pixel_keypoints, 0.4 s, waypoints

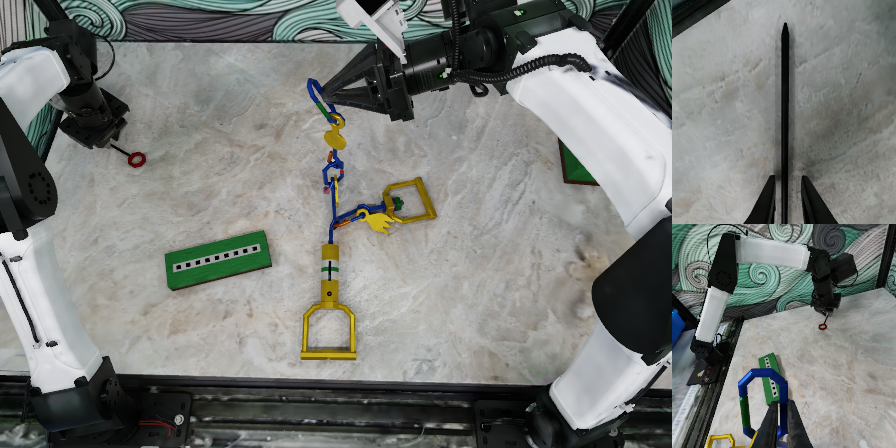R -3 -160 520, -94 20 28, 3 -77 64, 6. L -440 -162 835, -21 29 93, 51 -78 36, 18. Camera 698, -2 -42 -91

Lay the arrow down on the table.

R597257500497309504498295497 L255328505281370503269387505
